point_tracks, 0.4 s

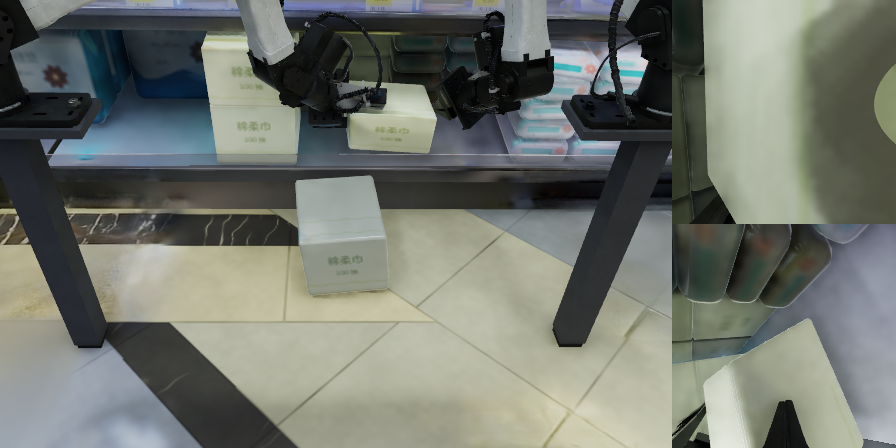R 194 -233 1146, -52 0 86, 52 79 31, 0. L 12 -233 1149, 37 1 93, -4 100 0, 60. Camera 361, 1 -77 -64
0: (478.4, 94.2, 1.043)
1: (431.9, 101.8, 1.142)
2: (436.7, 110.5, 1.149)
10: (318.3, 92.9, 1.038)
11: (341.4, 126.5, 1.150)
12: (343.2, 86.2, 1.149)

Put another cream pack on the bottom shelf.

0: (465.0, 103.8, 1.059)
1: (414.1, 103.9, 1.146)
2: (418.3, 112.2, 1.156)
10: (329.0, 92.6, 1.042)
11: (356.4, 125.4, 1.150)
12: (356.1, 85.3, 1.150)
